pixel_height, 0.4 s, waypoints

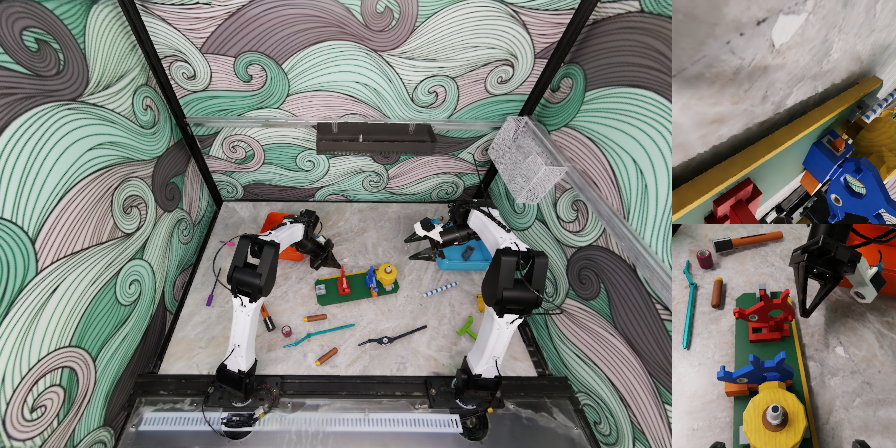R 234 692 488, -88 47 -5, -8 -5 100, 58. L 13 828 509, 73 65 -21, 67 -65 34, 0. Camera 887, 0 76 65, 100 -1 0

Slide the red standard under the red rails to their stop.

R410249195499500500501 L338265064503500501500
